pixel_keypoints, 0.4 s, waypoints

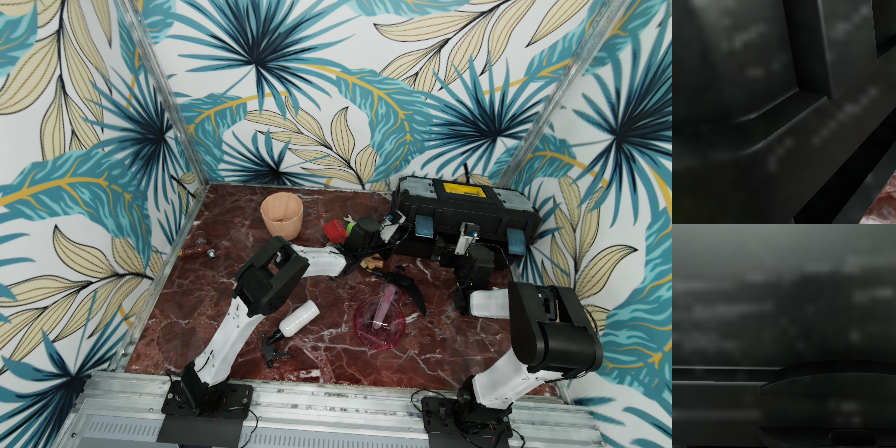R 359 53 878, 13 -56 82, 99 13 -7, 94. L 192 33 902, 78 -24 58, 57 65 -50, 0. Camera 817, 3 -63 -77

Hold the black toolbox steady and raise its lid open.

R628551500599506496641514496 L533535506562523508558517508
